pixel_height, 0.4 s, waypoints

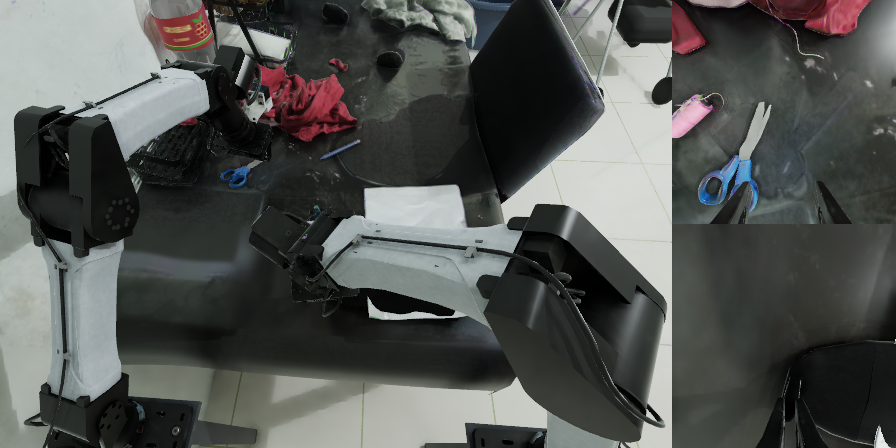R -34 580 241, 0 96 28, 100 -2 8, 9. L -187 550 532, 11 95 30, 95 0 -32, 45. Camera 615, -3 84 54, 100 3 0

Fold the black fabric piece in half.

R326278045502501501491 L258154065500500500501
